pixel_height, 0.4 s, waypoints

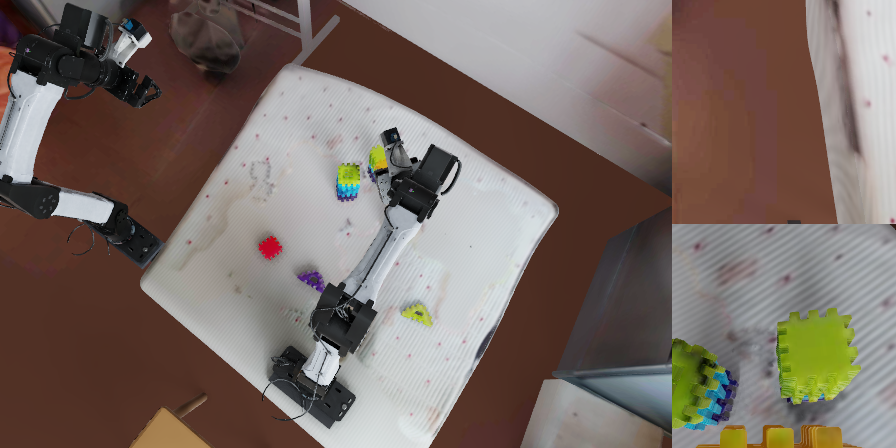R 117 1008 449, -23 73 65, 94 -1 35, 51. L -420 919 616, 29 88 39, 80 0 -60, 94. Camera 1234, 0 95 31, 100 0 0

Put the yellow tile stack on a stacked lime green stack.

R396158213500489502482 L140082315500500500501
